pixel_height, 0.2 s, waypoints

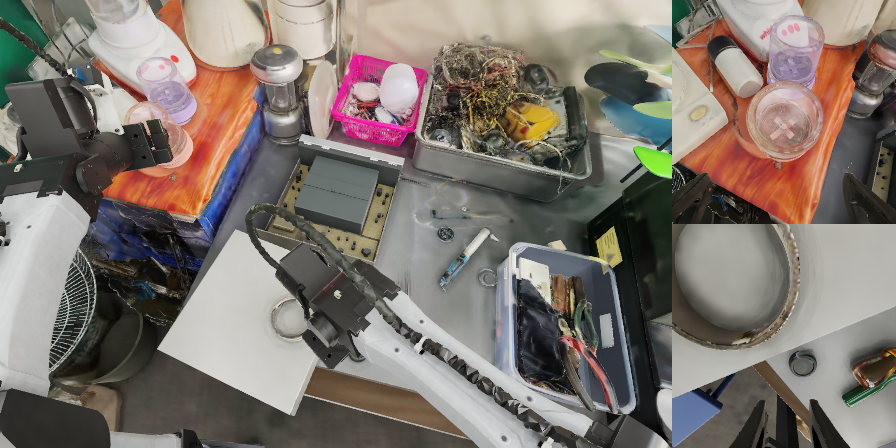R 7 588 125, -4 100 7, 73 -2 69, 32. L -334 422 410, -16 56 81, 98 -3 21, 93. Camera 699, 0 86 51, 100 -1 0

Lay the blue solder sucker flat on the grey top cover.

R357333116506521504501 L135139277500500500500
